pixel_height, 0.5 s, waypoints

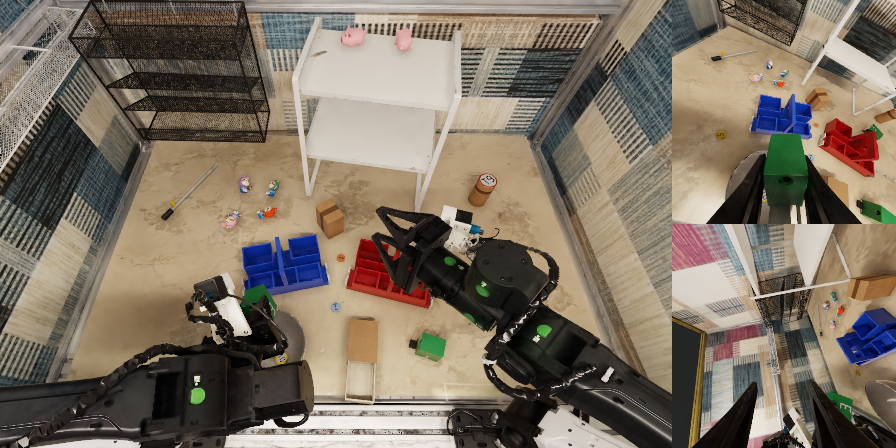R 66 447 263, -67 13 73, -4 98 -21, 54. L -139 552 175, -4 53 85, 93 -29 22, 34. Camera 744, -1 86 52, 100 1 0

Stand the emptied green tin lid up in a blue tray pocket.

R372220297509499500508 L290243302502512410489
